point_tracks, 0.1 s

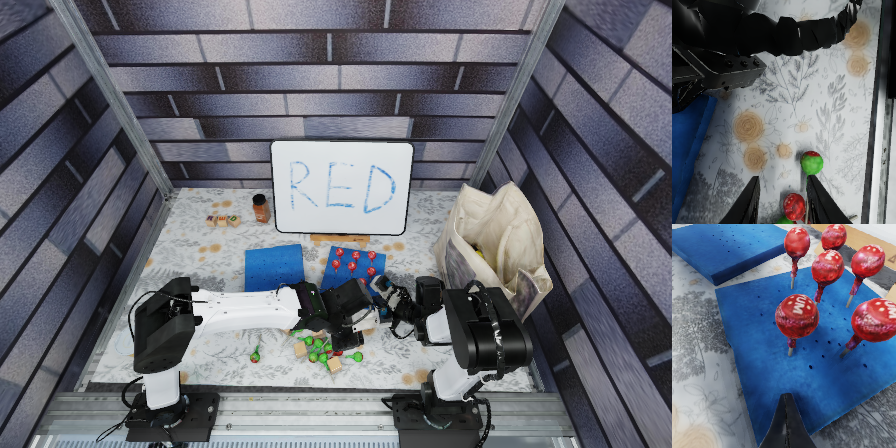R 110 216 914, -67 -9 73, 60 -64 48, 0. L 56 275 794, 45 50 74, 10 79 -60, 35. Camera 873, 0 -64 -77
0: (410.3, 312.1, 0.826)
1: (372.8, 302.6, 0.909)
2: (376.6, 297.3, 0.918)
10: (336.6, 321.6, 0.705)
11: (360.1, 346.5, 0.777)
12: (357.0, 324.1, 0.810)

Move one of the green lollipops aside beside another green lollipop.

0: (410.3, 315.0, 0.827)
1: (373.2, 307.1, 0.912)
2: (377.0, 302.0, 0.922)
10: (338.7, 326.5, 0.701)
11: (355.7, 354.2, 0.774)
12: (353.9, 331.4, 0.808)
